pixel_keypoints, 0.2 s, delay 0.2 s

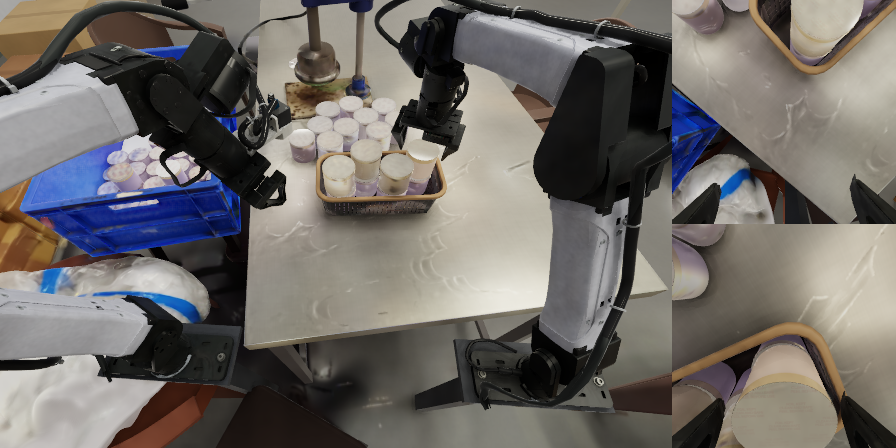R 181 -156 629, 9 45 89, 91 32 -25, 82. L -128 -67 515, 27 28 92, 75 54 -38, 91. Camera 562, -3 -55 -83

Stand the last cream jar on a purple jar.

R615282396570345421625369426 L381388499448468498404418501
